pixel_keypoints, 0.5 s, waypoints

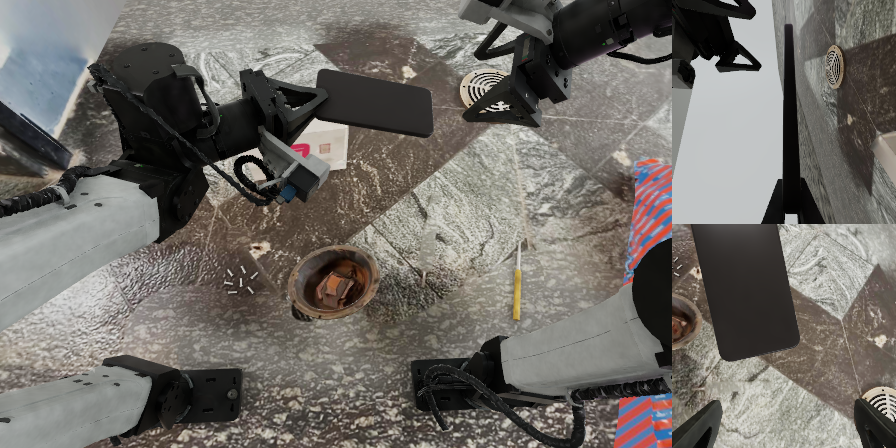R 178 -176 397, -55 9 83, 27 -92 28, 93. L -23 -159 412, 85 -42 32, -18 34 92, 9. Camera 564, 2 -38 -93

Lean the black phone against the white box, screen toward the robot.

R780212504648350505664236499 L359373476455357494454335525
